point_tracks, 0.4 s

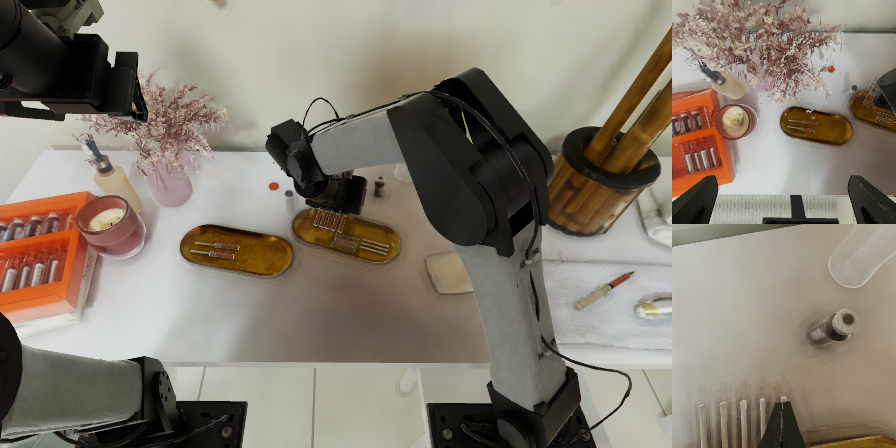R 27 -49 730, 34 9 94, 92 19 -35, 2. L -267 -127 421, -1 18 98, 100 1 1, 92. Camera 573, 1 -62 -78
0: (327.9, 188.1, 0.617)
1: (344.4, 197.9, 0.734)
2: (355.1, 199.9, 0.726)
10: (9.0, 41.0, 0.303)
11: (149.3, 112.6, 0.422)
12: (49.2, 111.0, 0.420)

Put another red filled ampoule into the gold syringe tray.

0: (316.4, 166.7, 0.548)
1: (322.1, 179.9, 0.668)
2: (333.1, 179.2, 0.666)
10: (9.0, 40.9, 0.303)
11: (149.3, 112.5, 0.422)
12: (49.1, 110.8, 0.420)
